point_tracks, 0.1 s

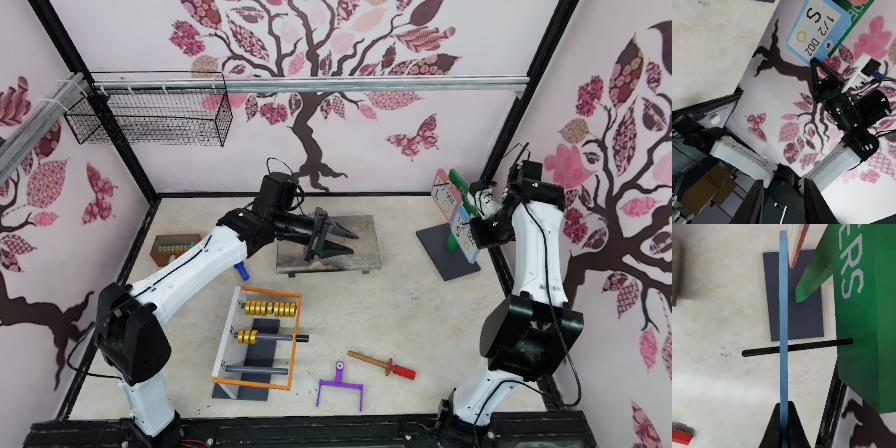R 344 36 825, -4 33 94, 97 -20 12, 4. L 29 42 733, 94 27 20, 31 -92 -24, 29. Camera 889, 0 -64 -77
0: (505.4, 222.4, 0.712)
1: (475.3, 240.2, 0.824)
2: (484.5, 238.2, 0.826)
10: (295.2, 228.6, 0.709)
11: (353.4, 233.0, 0.727)
12: (346.1, 253.9, 0.739)

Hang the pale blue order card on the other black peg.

0: (510.0, 221.7, 0.716)
1: (480.1, 239.3, 0.828)
2: (487.7, 237.5, 0.831)
10: (295.2, 228.6, 0.709)
11: (353.5, 232.8, 0.727)
12: (346.0, 253.9, 0.739)
